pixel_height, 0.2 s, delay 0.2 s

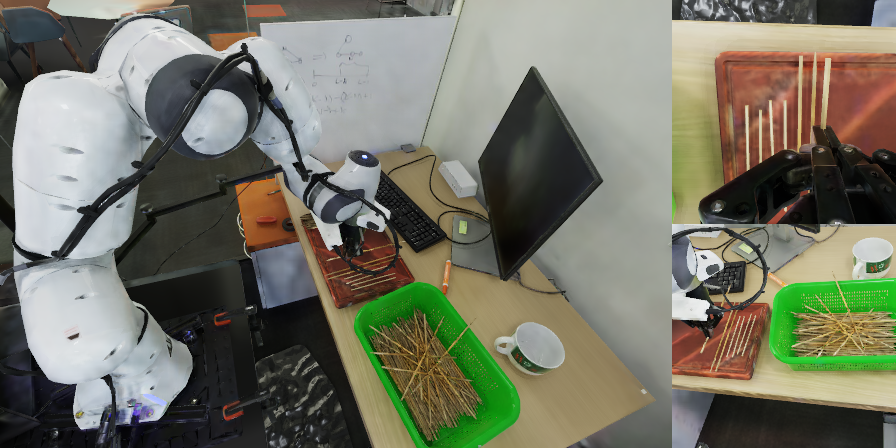R 77 759 572, -3 100 -1, -36 0 93, 3. Camera 875, 4 74 67, 100 -6 0

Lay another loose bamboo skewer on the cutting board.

R343260070501498497497
